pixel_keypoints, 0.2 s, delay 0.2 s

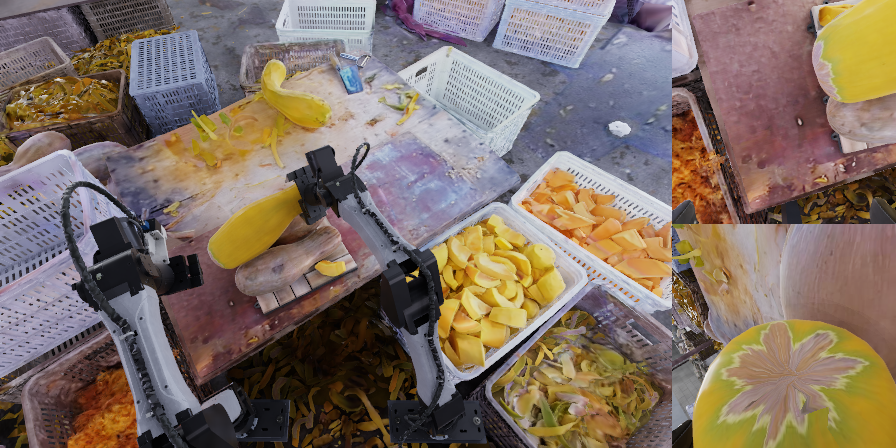R -105 -70 923, -58 3 82, 36 90 23, 93. L -331 112 727, -8 14 99, 96 -26 11, 93. Camera 927, -3 -56 -83

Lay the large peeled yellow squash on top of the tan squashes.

R487463515456446525476502513 L316582500371568501313593500
